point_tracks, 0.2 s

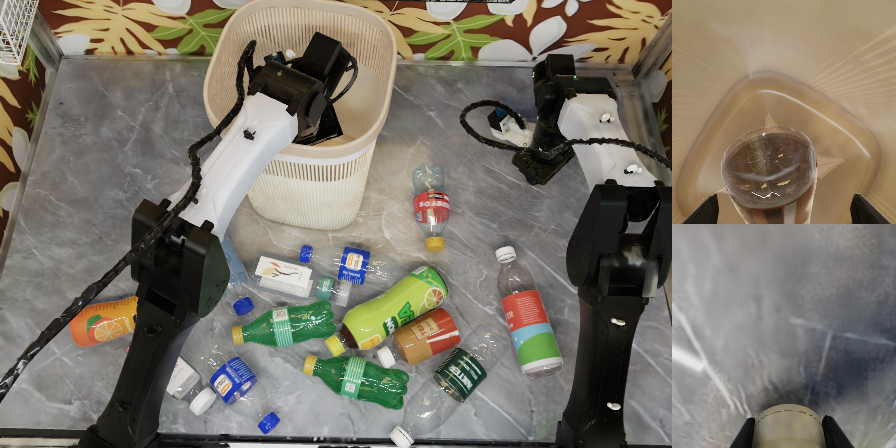R 359 -90 1024, 17 36 92, 72 -68 13, 34. L -60 -145 949, -7 3 100, 94 -35 7, 75. Camera 912, 1 -42 -91
0: (551.3, 139.7, 0.914)
1: (529.1, 183.3, 1.021)
2: (549.7, 162.9, 1.028)
10: (299.7, 119.9, 0.830)
11: (326.4, 125.4, 0.953)
12: (272.0, 144.8, 0.946)

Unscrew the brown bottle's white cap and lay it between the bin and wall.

0: (551.9, 142.3, 0.914)
1: (536.5, 181.4, 1.021)
2: (544.0, 173.9, 1.024)
10: (299.6, 116.8, 0.823)
11: (327.3, 121.7, 0.946)
12: (271.6, 141.7, 0.940)
